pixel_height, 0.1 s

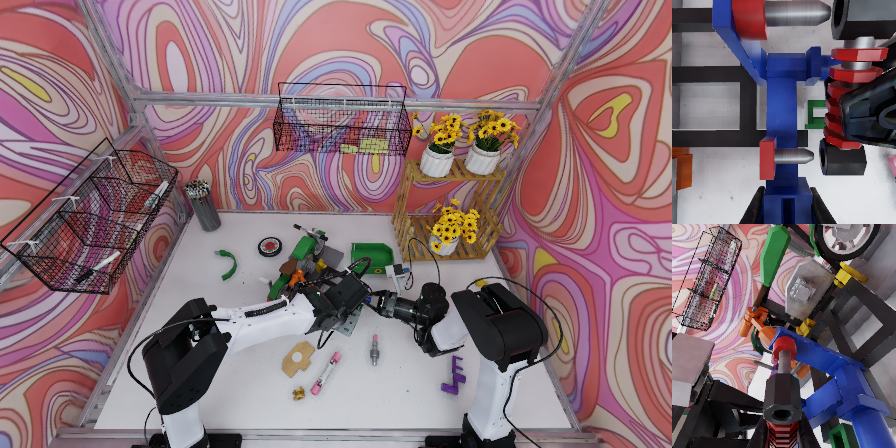R 92 720 420, -94 7 34, 21 88 41, 15. L 36 747 383, 22 87 44, 88 3 -48, 24. Camera 818, 2 72 70, 100 -2 0

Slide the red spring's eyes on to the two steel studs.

R362297098500500500485 L343315071500500500497
